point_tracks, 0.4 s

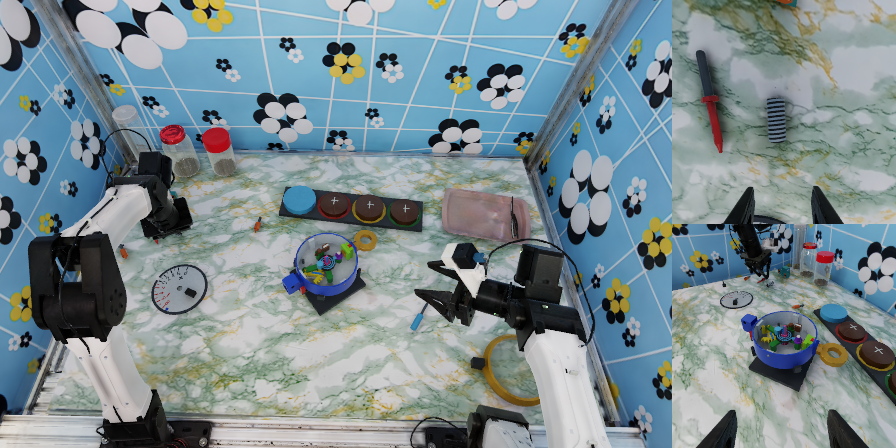R 167 100 745, -83 -19 53, 49 -72 50, 58. L -381 10 977, -12 28 95, 92 -32 22, 36. Camera 884, 1 -56 -83
0: (497.4, 298.8, 0.681)
1: (420.4, 297.1, 0.725)
2: (436.7, 263.0, 0.764)
10: (161.0, 212.3, 0.863)
11: (187.0, 224.3, 0.983)
12: (163.1, 231.9, 0.971)

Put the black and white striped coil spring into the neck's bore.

0: (497.4, 298.8, 0.681)
1: (420.4, 296.9, 0.725)
2: (436.5, 263.2, 0.763)
10: (163.2, 216.0, 0.878)
11: (187.8, 226.3, 0.999)
12: (164.0, 234.6, 0.985)
